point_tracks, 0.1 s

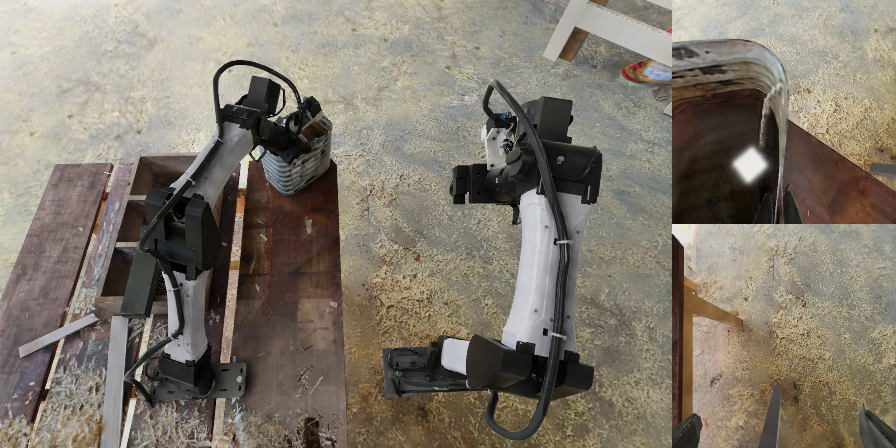R 263 -64 678, -2 0 100, 100 -1 2, 92. L -74 -187 909, 53 5 84, 58 70 -41, 4. Camera 866, 0 -47 -88
0: (511.9, 181.8, 0.558)
1: (449.2, 189.3, 0.677)
2: (509.5, 188.8, 0.679)
10: (273.0, 136.0, 0.808)
11: (308.7, 151.3, 0.904)
12: (303.3, 145.1, 0.914)

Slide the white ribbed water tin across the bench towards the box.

0: (511.9, 181.9, 0.558)
1: (449.2, 189.3, 0.677)
2: (509.5, 188.8, 0.679)
10: (271.3, 137.9, 0.806)
11: (305.8, 152.3, 0.905)
12: (301.3, 147.1, 0.913)
